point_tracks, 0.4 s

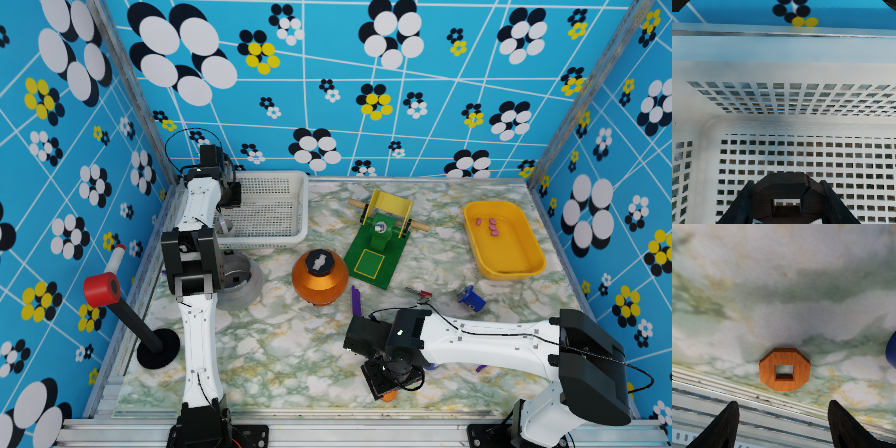R 110 332 789, -2 63 78, 92 -28 25, 65. L -316 -70 1104, -6 13 99, 100 -2 6, 47. Camera 876, 2 -62 -78
0: (396.8, 362.3, 0.695)
1: (370.1, 389.8, 0.778)
2: (406.1, 374.0, 0.799)
10: (218.5, 191.4, 0.985)
11: (240.3, 199.9, 1.106)
12: (217.1, 200.4, 1.102)

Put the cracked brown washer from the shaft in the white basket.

0: (396.9, 362.4, 0.695)
1: (370.2, 389.8, 0.778)
2: (406.1, 374.1, 0.799)
10: (218.6, 196.6, 1.007)
11: (243.1, 206.3, 1.127)
12: (216.0, 206.8, 1.124)
